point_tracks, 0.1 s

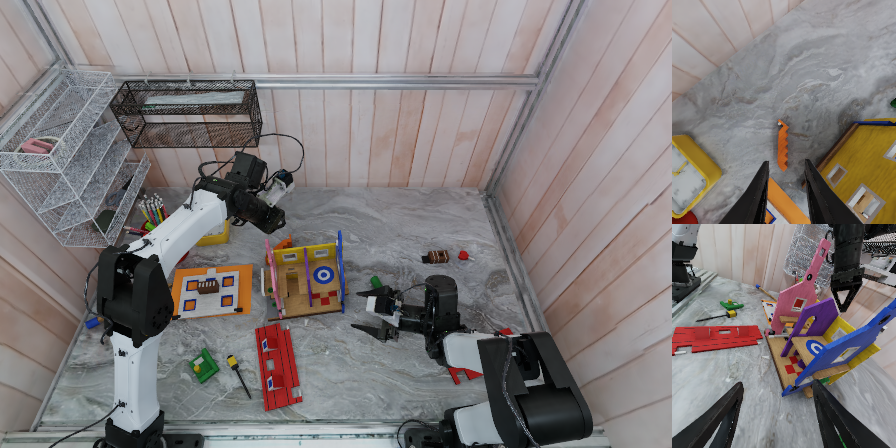R 54 192 825, -94 -7 35, 21 -91 36, 67. L -153 -10 945, 32 21 92, 77 51 -38, 37. Camera 877, 0 -64 -77
0: (414.8, 319.3, 0.783)
1: (356.7, 330.2, 0.809)
2: (363.9, 291.4, 0.840)
10: (250.9, 208.0, 0.834)
11: (283.8, 225.6, 0.934)
12: (268.0, 214.3, 0.956)

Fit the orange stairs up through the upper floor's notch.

0: (414.8, 319.4, 0.783)
1: (356.7, 330.3, 0.809)
2: (363.9, 291.4, 0.840)
10: (253.5, 213.4, 0.870)
11: (286.0, 230.1, 0.968)
12: (271.2, 218.8, 0.992)
